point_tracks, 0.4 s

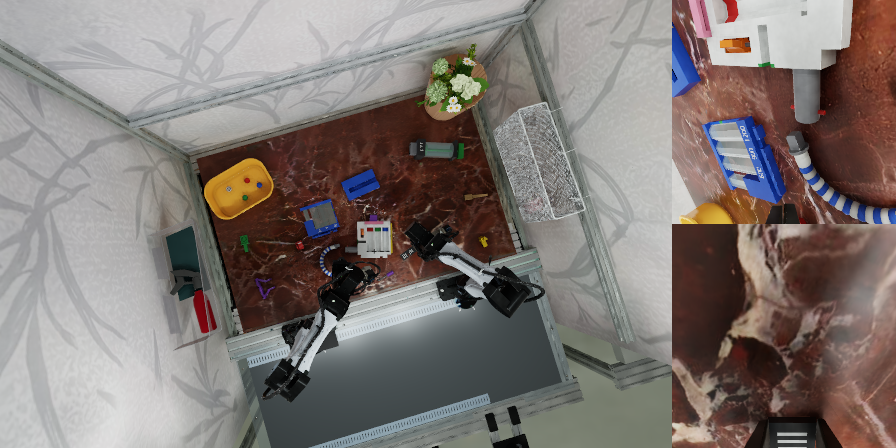R 322 83 1360, 0 5 100, 58 81 -4, 25. L 22 130 1271, 4 -53 85, -5 85 53, 0. Camera 1378, 0 -5 -100
0: (427.6, 246.0, 1.240)
1: (416.1, 240.8, 1.361)
2: (423.0, 250.3, 1.359)
10: (341.2, 282.3, 1.169)
11: (342.0, 262.3, 1.277)
12: (342.3, 257.9, 1.266)

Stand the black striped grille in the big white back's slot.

0: (429.5, 245.8, 1.204)
1: (417.6, 240.2, 1.324)
2: (424.1, 249.1, 1.324)
10: (338.6, 270.2, 1.143)
11: (343.5, 256.9, 1.260)
12: (342.4, 245.6, 1.240)
